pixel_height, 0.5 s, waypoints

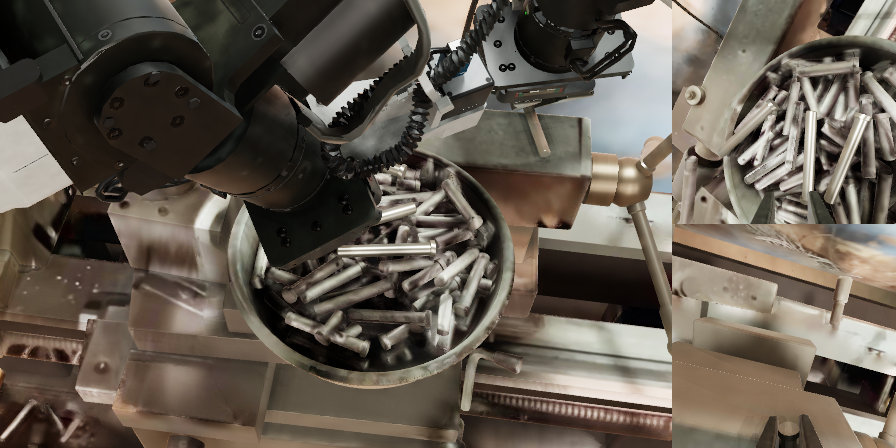R 145 482 453, -2 96 28, 99 -2 13, 12. L -4 415 310, 32 85 41, 38 28 -88, 19. Camera 683, -1 83 56, 100 2 0

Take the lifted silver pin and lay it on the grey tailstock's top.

R526095201500500500513 L350198258499501502501
